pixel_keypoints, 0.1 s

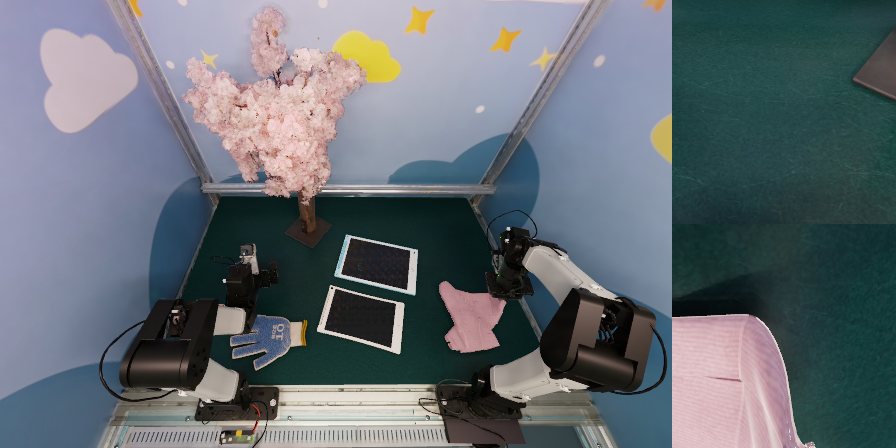R 495 217 744, 27 66 70, 95 -5 -32, 9. L -258 128 826, -8 -46 89, 100 -5 6, 95. Camera 799, 1 -64 -77

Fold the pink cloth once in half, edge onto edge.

R677574478665603481672604484 L414594500
